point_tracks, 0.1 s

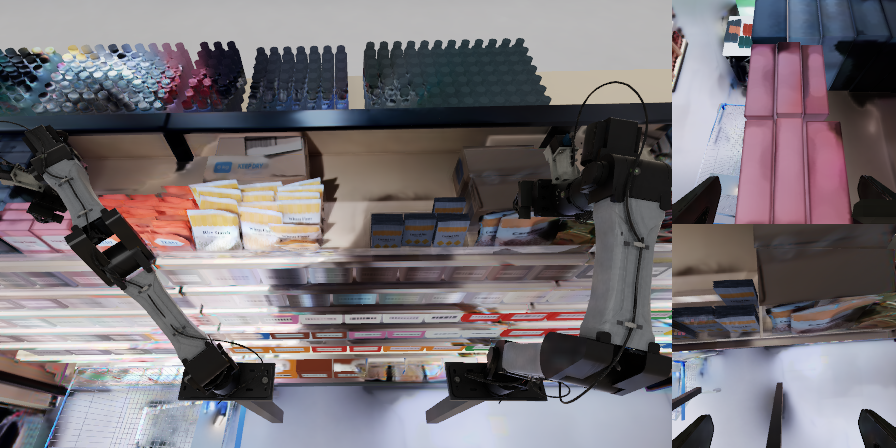R 399 -36 744, 3 9 100, 100 3 -3, 92. L -701 -50 938, -70 38 60, 0 -85 53, 92. Camera 941, -2 -53 -84
0: (578.6, 195.5, 0.624)
1: (512.1, 204.7, 0.746)
2: (570.7, 206.4, 0.742)
10: (63.1, 181.8, 0.865)
11: (58.6, 185.6, 0.968)
12: (40.2, 223.1, 0.908)

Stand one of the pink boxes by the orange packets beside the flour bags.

10: (65.1, 188.5, 0.884)
11: (62.0, 192.3, 0.988)
12: (43.4, 229.0, 0.927)
